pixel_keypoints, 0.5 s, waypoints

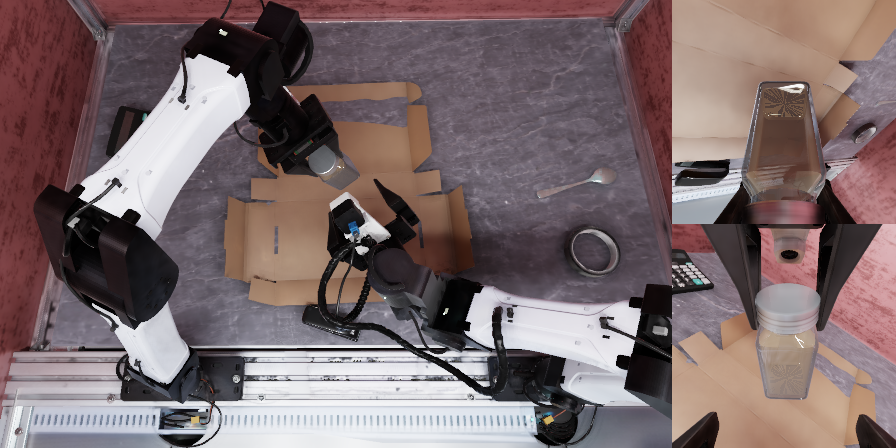R 32 -32 674, -39 -75 53, 80 -56 -22, 85. L -18 -97 664, 48 38 79, 80 -56 -22, 46. Camera 786, -2 -31 -95

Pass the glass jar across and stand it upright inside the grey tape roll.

R555562500493499501549439499 L443336499495399504485410489
